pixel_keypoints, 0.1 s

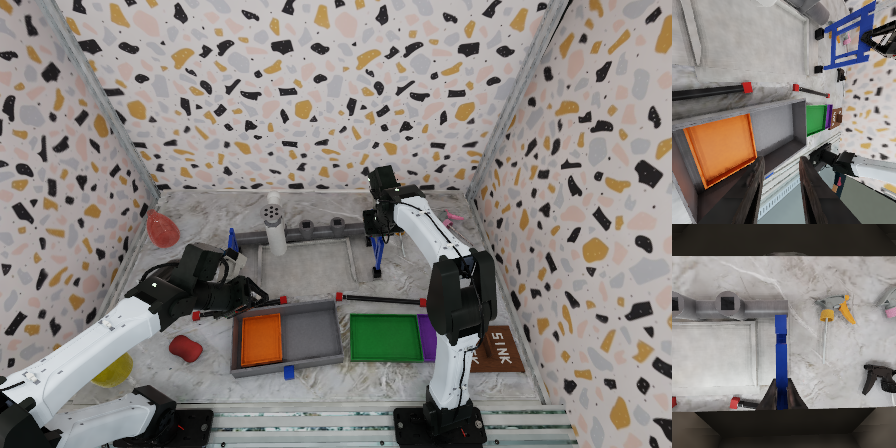R 117 16 928, -6 27 96, 99 -9 8, 10. L -179 177 770, 61 24 76, 76 -43 -48, 34. Camera 873, 1 -64 -77

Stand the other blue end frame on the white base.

R549490499536509499544508498 L378608500430608502417618498
